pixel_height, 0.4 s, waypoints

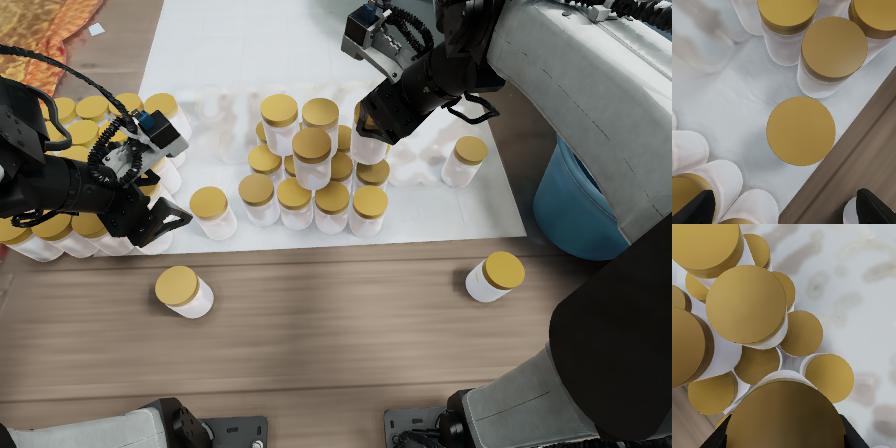R 65 360 360, -44 83 34, 64 2 77, 54. L -233 420 257, 38 84 40, 67 4 -74, 83. Camera 550, 2 89 46, 100 -2 0

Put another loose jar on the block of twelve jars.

R375114191503502500488 L176203124498501496501
